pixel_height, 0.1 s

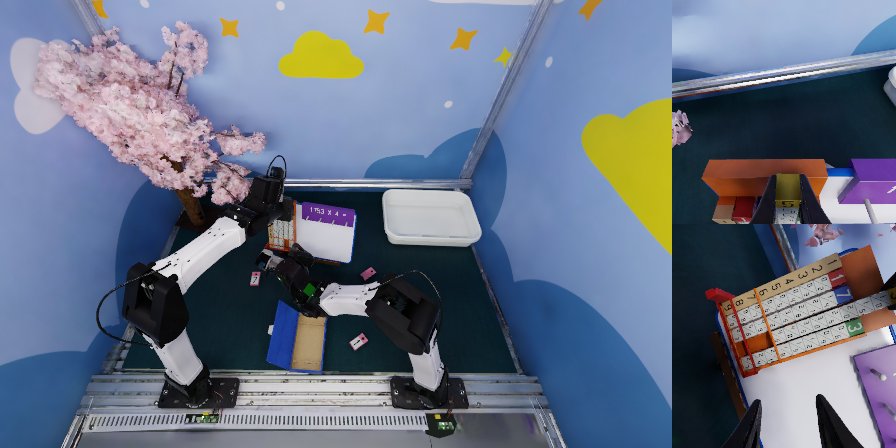R -123 749 498, -23 30 93, 43 -82 37, 38. L -153 654 618, 18 57 80, 98 -1 -21, 16. Camera 894, 1 78 63, 100 -1 0

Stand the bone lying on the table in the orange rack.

R294252145500500500501 L284206229499500499484
